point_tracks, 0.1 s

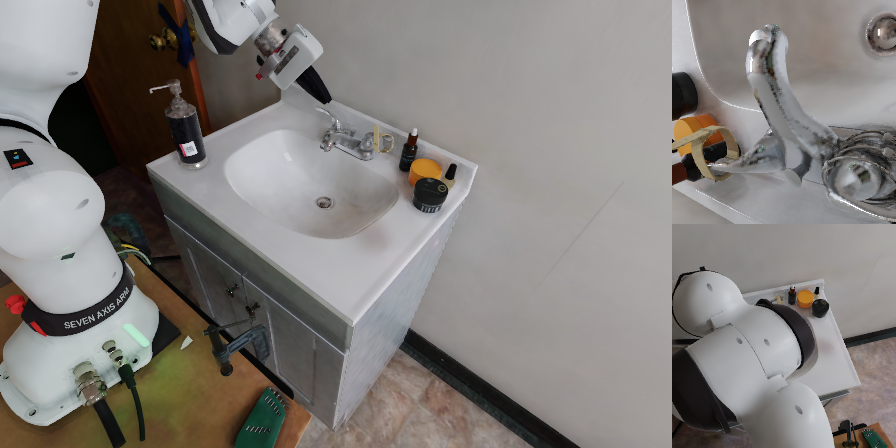R -29 -323 910, 66 67 35, -51 6 86, 14. Camera 534, 6 -69 -72
0: (292.0, 59.9, 0.868)
1: (327.9, 96.2, 0.895)
2: (321.4, 101.0, 0.925)

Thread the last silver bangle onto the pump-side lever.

0: (291.7, 59.3, 0.865)
1: (327.7, 95.9, 0.892)
2: (321.2, 100.7, 0.921)
